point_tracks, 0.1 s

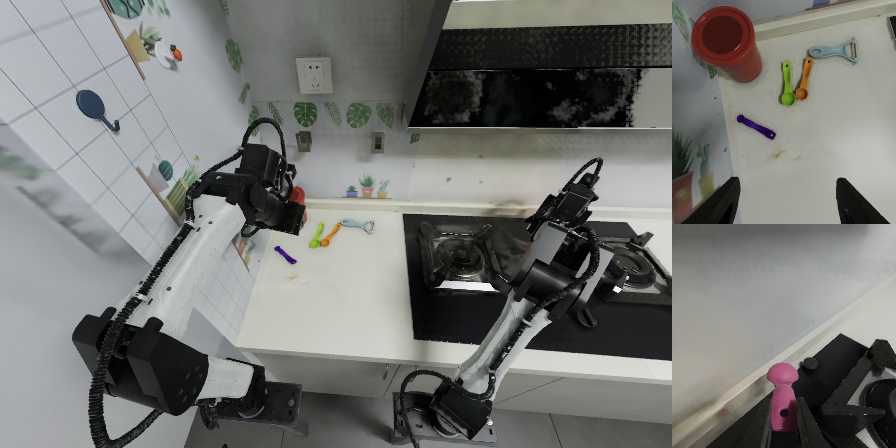R 675 -57 775, 74 -32 59, 66 53 -54, 18. L -116 -8 649, 19 17 97, 95 20 -23, 67. Camera 718, -4 -66 -75
0: (559.0, 216.8, 0.704)
1: (562.0, 201.2, 0.785)
2: (576.9, 207.6, 0.765)
10: (266.1, 209.4, 0.533)
11: (304.8, 224.2, 0.639)
12: (272.1, 217.1, 0.659)

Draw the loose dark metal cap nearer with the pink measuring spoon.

0: (559.1, 217.6, 0.704)
1: (565.3, 203.5, 0.781)
2: (573.0, 206.9, 0.771)
10: (266.0, 209.6, 0.533)
11: (304.9, 224.3, 0.639)
12: (272.1, 217.1, 0.659)
